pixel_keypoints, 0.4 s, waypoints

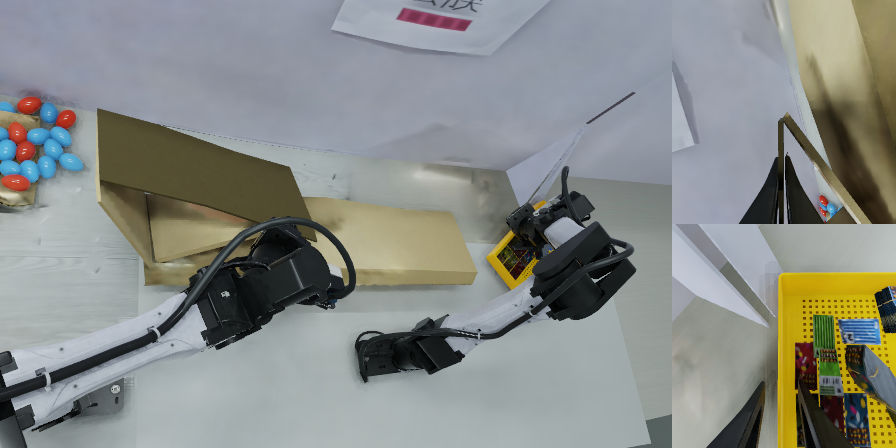R 453 4 1207, 6 -5 100, 62 78 0, 32. L -74 1 755, 16 -53 83, -54 65 53, 4. Camera 917, 38 -30 -88

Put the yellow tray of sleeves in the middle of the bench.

R698507500679497500683508500 L432562477453496477459483480
